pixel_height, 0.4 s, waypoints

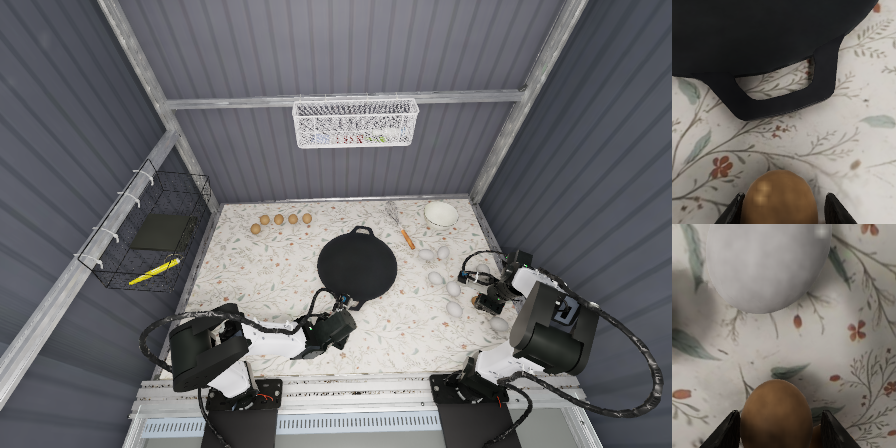R 458 859 385, -5 98 21, 58 -14 80, 48. L -4 867 316, 29 79 54, 88 0 -48, 48. Camera 890, -1 77 64, 100 2 0

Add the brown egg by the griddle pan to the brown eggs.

R480303029498500501489 L339324021499499501488
